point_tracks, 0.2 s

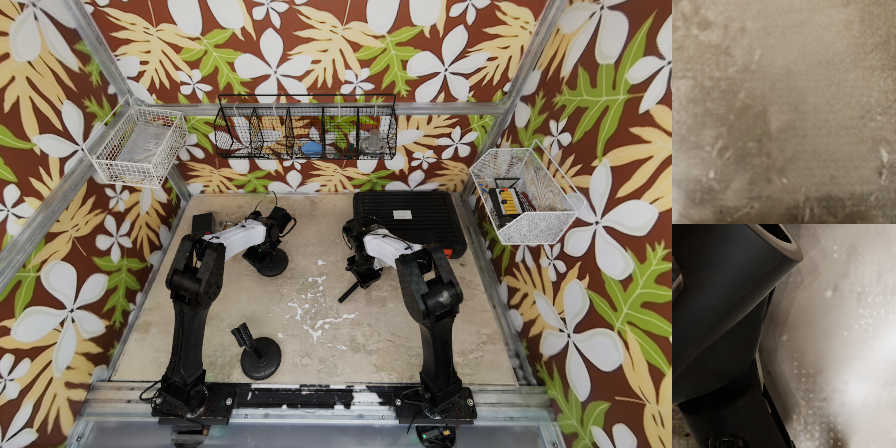R 83 185 958, -2 62 79, 48 69 -54, 46. L -269 103 1028, -38 34 86, 53 -68 50, 79. Camera 889, -2 -62 -79
0: (364.8, 261.6, 0.863)
1: (356.2, 272.6, 0.975)
2: (366.8, 288.7, 0.940)
10: (265.5, 243.5, 0.924)
11: (268.9, 243.2, 1.053)
12: (250.2, 263.7, 1.003)

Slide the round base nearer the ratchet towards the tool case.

0: (363.3, 262.3, 0.863)
1: (354.8, 273.3, 0.975)
2: (365.4, 289.1, 0.940)
10: (273.2, 249.8, 0.913)
11: (275.9, 249.2, 1.042)
12: (257.1, 270.1, 0.991)
